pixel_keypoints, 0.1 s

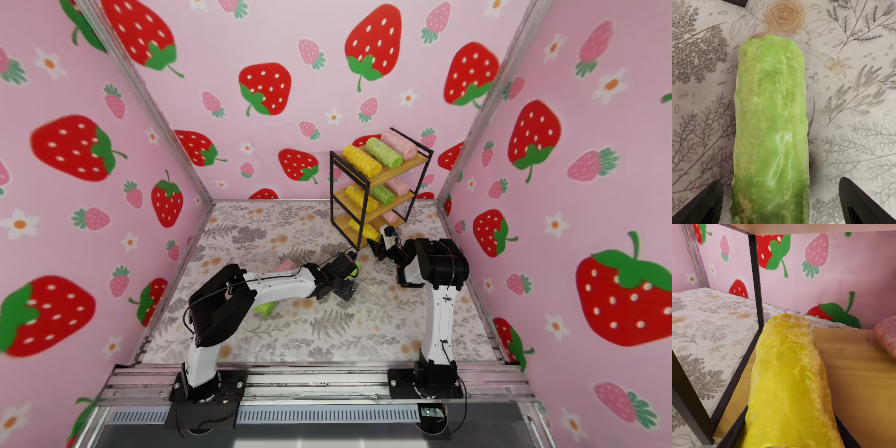R 156 58 923, -64 -51 57, 76 -49 42, 41. L 25 213 814, 30 23 92, 81 46 -38, 83. Camera 799, 0 -64 -77

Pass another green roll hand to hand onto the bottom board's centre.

R554540522530517527536511514 L495589525512596532499583513
